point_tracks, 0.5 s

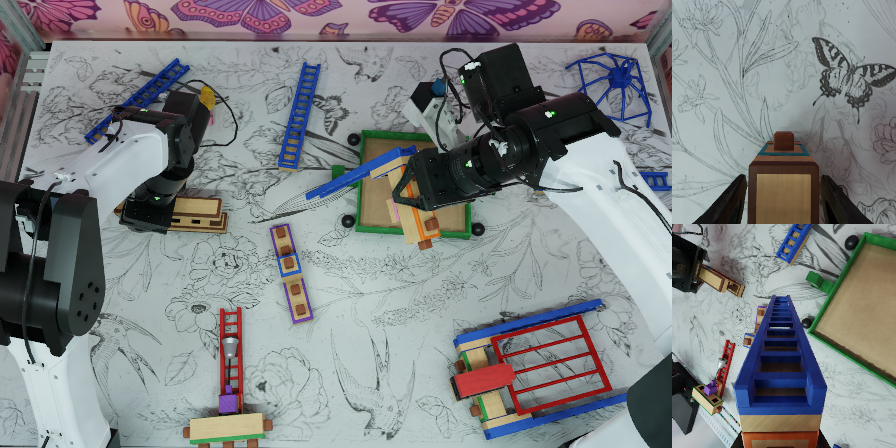R 93 -39 742, -55 23 80, 79 -16 59, 31. L -304 -20 914, -49 32 81, 5 -92 40, 55. Camera 866, 0 -40 -92
0: (481.2, 163.8, 0.646)
1: (395.1, 195.6, 0.727)
2: (424.2, 190.6, 0.757)
10: (159.5, 181.6, 0.816)
11: (145.3, 189.5, 0.929)
12: (136.3, 233.4, 0.899)

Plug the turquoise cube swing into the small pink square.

0: (481.3, 163.8, 0.646)
1: (404.2, 193.9, 0.736)
2: (415.5, 192.0, 0.748)
10: (158.4, 181.2, 0.816)
11: (143.3, 188.7, 0.927)
12: (134.0, 233.2, 0.897)
